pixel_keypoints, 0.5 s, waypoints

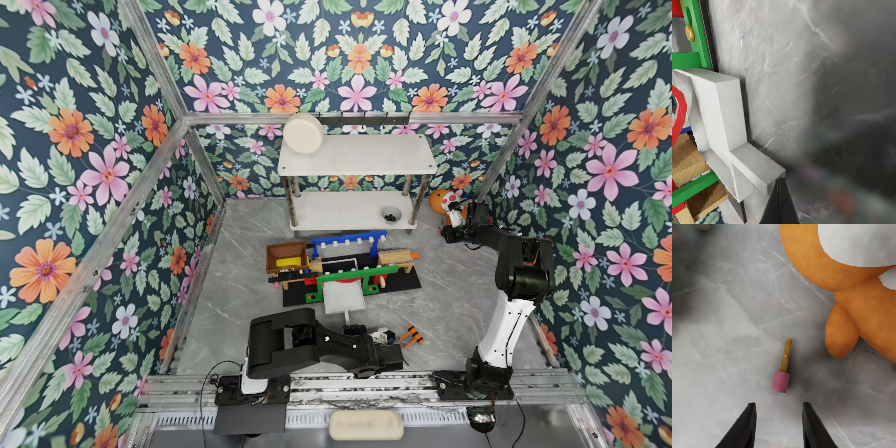R 438 34 1079, -13 1 99, 98 -14 13, 33. L 49 334 864, -10 -10 99, 10 99 11, 0. Camera 908, 0 -63 -78

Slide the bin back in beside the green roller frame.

R628514500603514499617511500 L521672525515647522514638522
